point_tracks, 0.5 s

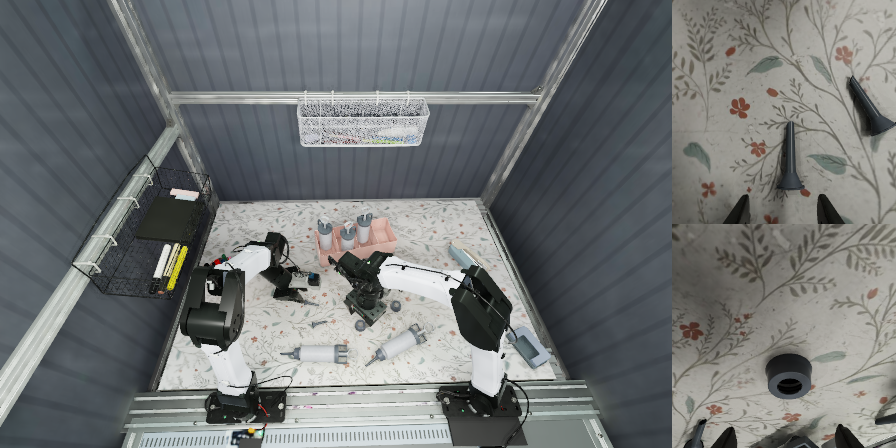R 75 279 865, -11 74 67, 70 53 -47, 58. L -106 225 920, 51 61 61, -15 76 -63, 38. Camera 900, 0 -64 -77
0: (368.5, 294.4, 0.785)
1: (351.7, 308.8, 0.884)
2: (371.1, 326.6, 0.847)
10: (278.6, 276.2, 0.846)
11: (300.4, 303.5, 0.902)
12: (304.4, 286.8, 0.938)

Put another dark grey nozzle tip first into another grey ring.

0: (368.3, 294.4, 0.786)
1: (351.4, 308.8, 0.884)
2: (371.0, 326.6, 0.847)
10: (278.4, 276.8, 0.845)
11: (300.1, 304.5, 0.899)
12: (304.2, 288.0, 0.936)
